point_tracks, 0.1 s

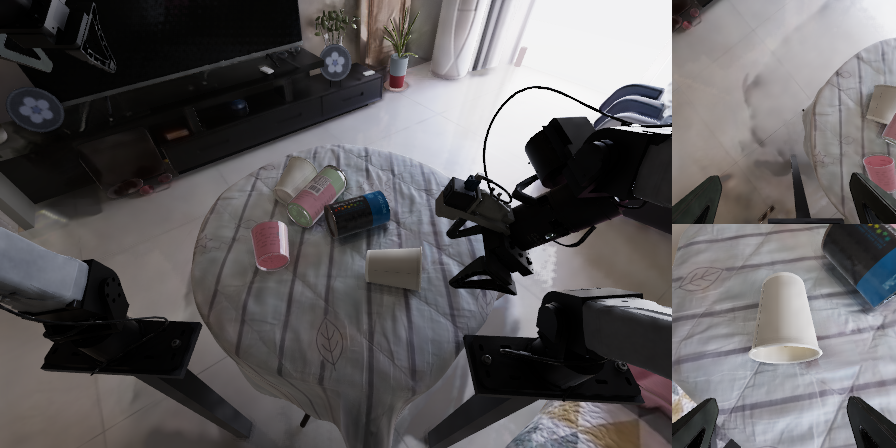R 182 48 464, -61 44 66, 21 -72 66, 92. L -362 -225 428, 5 23 97, 100 3 -5, 92. Camera 468, -3 -67 -74
0: (539.6, 220.7, 0.385)
1: (458.4, 287.6, 0.427)
2: (454.6, 228.9, 0.501)
10: (-27.6, -24.7, 0.311)
11: (114.3, 62.8, 0.425)
12: (37.6, 62.6, 0.431)

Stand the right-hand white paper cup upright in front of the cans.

0: (538.8, 220.2, 0.383)
1: (456.5, 287.0, 0.423)
2: (451.9, 227.6, 0.498)
